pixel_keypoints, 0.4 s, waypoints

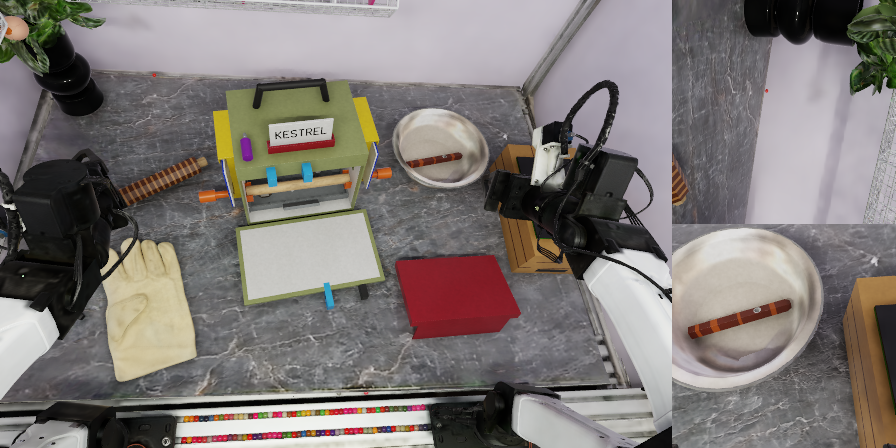R 299 -68 691, -10 -39 92, 98 10 15, 85. L -360 -80 599, -35 -62 70, -7 -73 -68, 41. Camera 734, 9 -44 -89

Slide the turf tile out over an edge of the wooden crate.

R777479552703440550756463548 L253493500250396503268442498
